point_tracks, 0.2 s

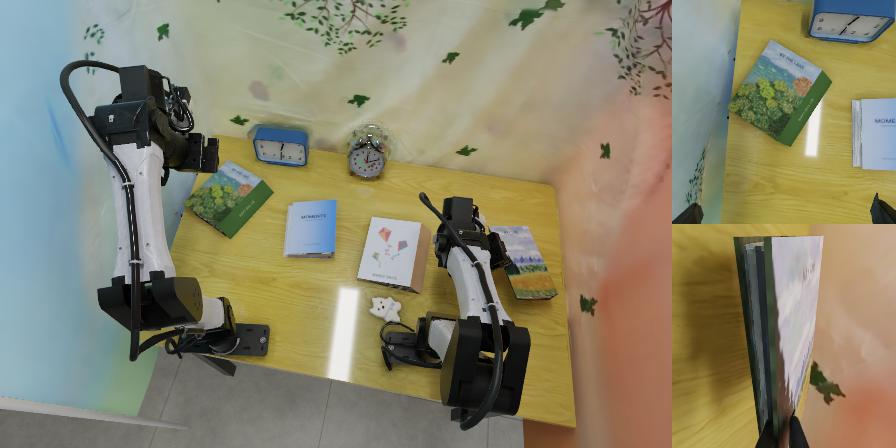R 368 82 899, 81 18 55, 57 -47 -68, 7. L -282 -124 796, 2 3 100, 100 4 -2, 92. Camera 952, 0 -48 -88
0: (469.2, 253.5, 0.832)
1: (498.8, 264.0, 0.908)
2: (509.1, 259.0, 0.890)
10: (164.1, 146.5, 0.676)
11: (219.6, 161.3, 0.795)
12: (162.4, 159.1, 0.797)

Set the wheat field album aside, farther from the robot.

0: (464.4, 244.3, 0.843)
1: (494.6, 254.0, 0.918)
2: (502.0, 250.0, 0.904)
10: (164.1, 146.5, 0.676)
11: (219.6, 161.2, 0.795)
12: (162.4, 159.0, 0.797)
